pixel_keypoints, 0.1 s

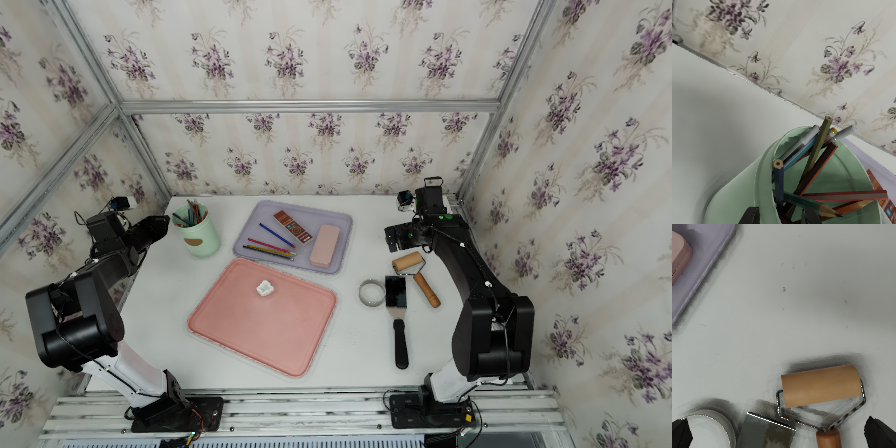R 191 36 881, -15 12 98, 96 -20 18, 84. L -512 -10 917, 13 -46 88, 85 -40 -34, 18. Camera 878, 1 -65 -76

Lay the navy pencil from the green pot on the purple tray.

R584513500549525499584513501 L299524497331489498324495495
